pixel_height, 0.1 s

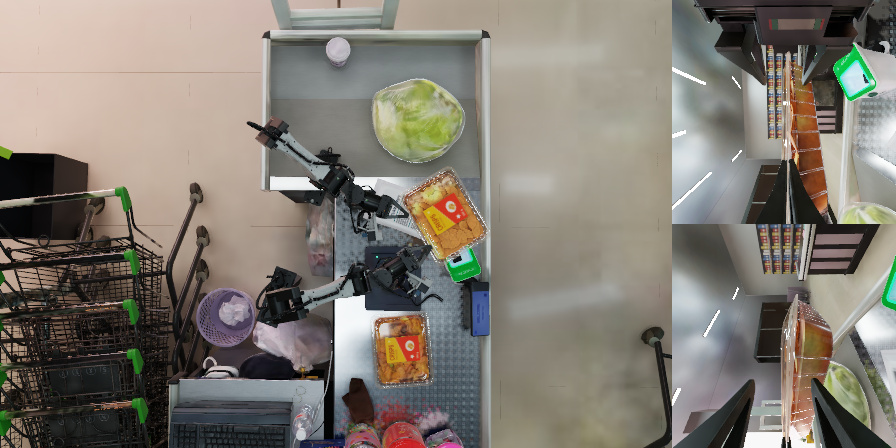R 249 1690 -36, 85 0 52, -1 100 1, 58. L 182 1692 67, 94 2 -35, -1 100 1, 3. Camera 1976, -2 100 2, 100 2 0

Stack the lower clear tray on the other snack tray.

R427248281499501502497 L405215283500500500497
